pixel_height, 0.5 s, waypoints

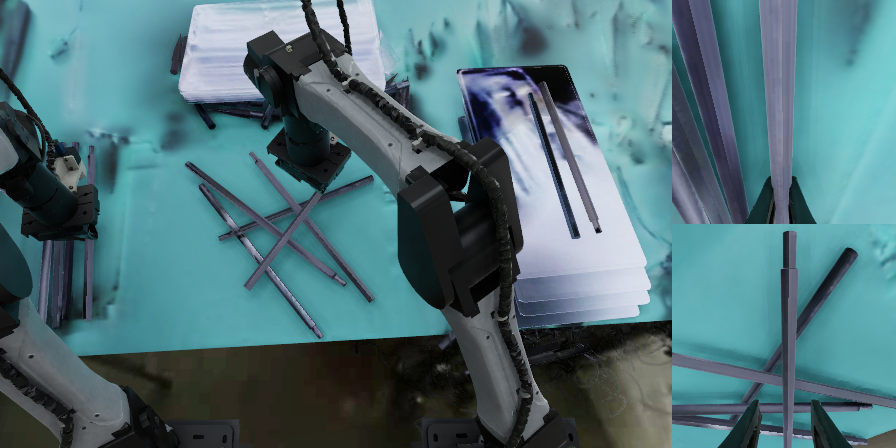R -31 624 370, 1 100 2, 84 1 -55, 37. L -389 696 312, 3 100 -1, 98 -3 20, 12. Camera 709, 1 90 43, 100 -1 0

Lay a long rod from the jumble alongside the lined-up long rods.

R313182083500500499501 L085233012502500503488
